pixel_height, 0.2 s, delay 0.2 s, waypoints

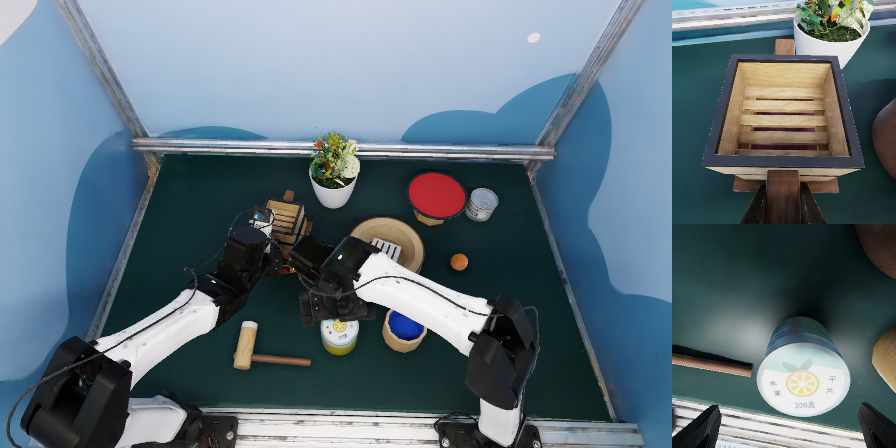R 3 770 293, -7 100 3, 98 7 16, 94. L -141 755 458, 19 56 81, 97 0 -23, 20. Camera 901, 1 83 56, 100 -1 0

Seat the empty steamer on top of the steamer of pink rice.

R340320121496501492500 L272243148500501499480
